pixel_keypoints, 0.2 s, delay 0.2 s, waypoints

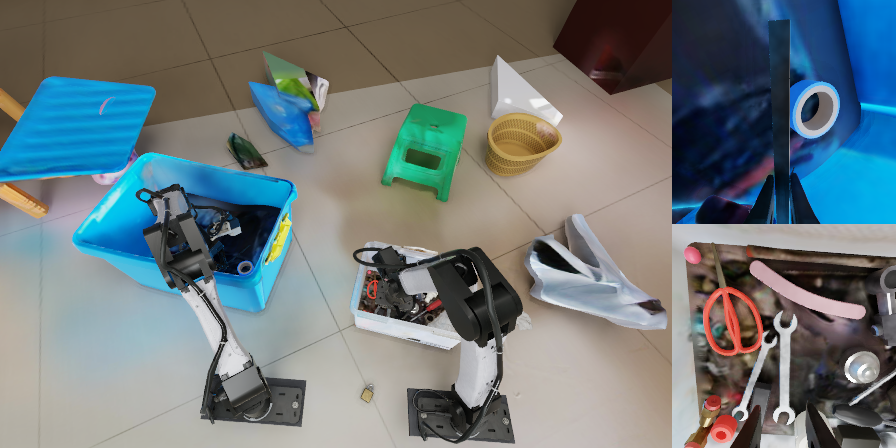R 159 223 1009, 3 39 92, 98 16 -10, 28. L -325 115 1003, 42 68 60, 65 24 -72, 9. Camera 1030, 0 -57 -82

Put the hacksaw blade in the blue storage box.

R560603502548612502561615503 L363519515392561519388557512
